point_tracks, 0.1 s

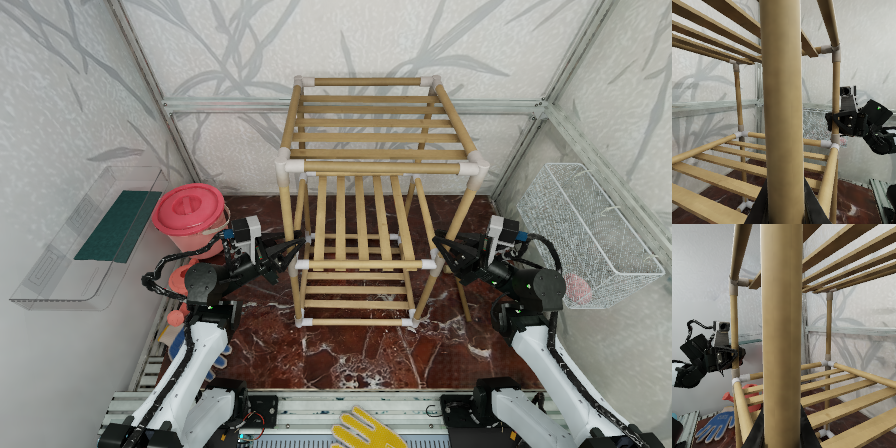R 209 27 617, -85 -53 3, 42 -64 64, 16. L -78 30 626, 87 -49 5, 41 65 -64, 16. Camera 893, 1 -63 -78
0: (492.4, 269.7, 0.613)
1: (438.7, 243.8, 0.606)
2: (442.4, 231.7, 0.629)
10: (245.5, 268.2, 0.620)
11: (300.7, 244.8, 0.615)
12: (294.8, 232.6, 0.638)

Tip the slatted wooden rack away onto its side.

0: (503.4, 257.0, 0.579)
1: (446.3, 226.9, 0.581)
2: (448.1, 220.8, 0.594)
10: (237.0, 254.1, 0.581)
11: (294.1, 224.9, 0.585)
12: (290.8, 218.8, 0.598)
